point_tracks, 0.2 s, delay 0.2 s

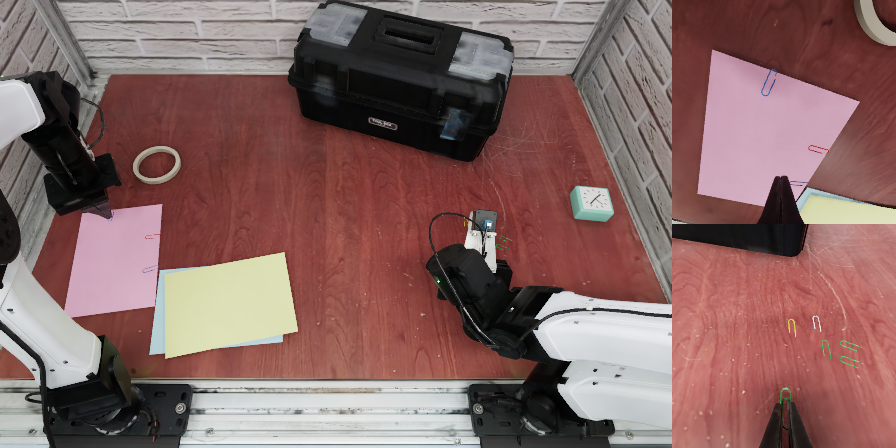R 220 59 750, 14 -37 92, 99 11 -11, 7. L -389 -22 753, 1 55 83, 89 -39 25, 0. Camera 707, 0 -53 -85
0: (477.1, 296.1, 0.640)
1: (458.5, 258.3, 0.751)
2: (474.6, 260.1, 0.748)
10: (70.0, 163.8, 0.653)
11: (111.9, 208.7, 0.756)
12: (99.9, 213.2, 0.751)

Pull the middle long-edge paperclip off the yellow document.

0: (492.6, 272.7, 0.666)
1: (469.3, 239.8, 0.778)
2: (480.9, 240.6, 0.777)
10: (70.2, 162.9, 0.654)
11: (112.0, 207.6, 0.757)
12: (100.0, 212.0, 0.752)
